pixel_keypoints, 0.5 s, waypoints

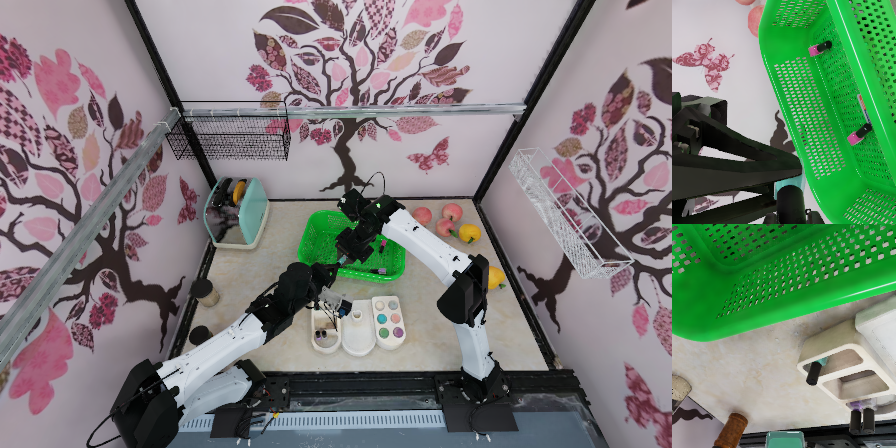R 20 107 809, -41 60 69, 74 66 -15, 17. L -6 131 777, 57 -31 76, -38 73 57, 14. Camera 887, -1 -64 -76

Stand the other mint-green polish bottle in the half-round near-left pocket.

R526519498501546500514563497 L471600499497575495499568506
